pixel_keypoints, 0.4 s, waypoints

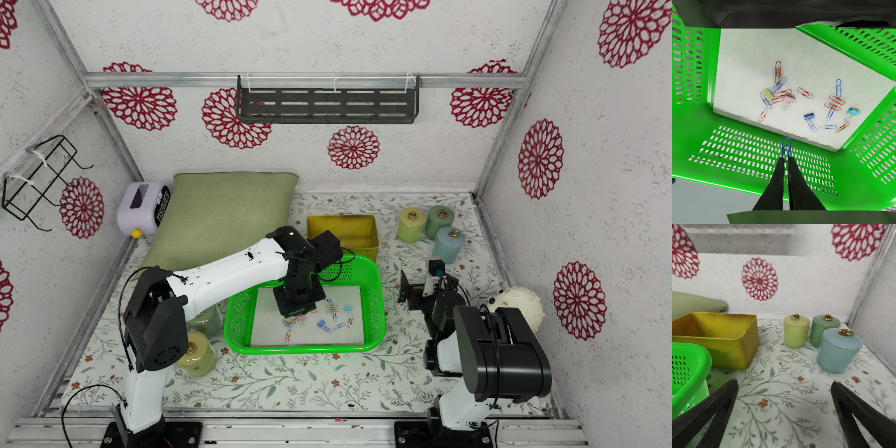R 217 127 887, -8 -62 78, 100 -6 6, 93. L -80 206 813, -1 67 74, 92 -28 26, 6. Camera 861, 1 -67 -75

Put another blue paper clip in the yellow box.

L466521553485546561479551570
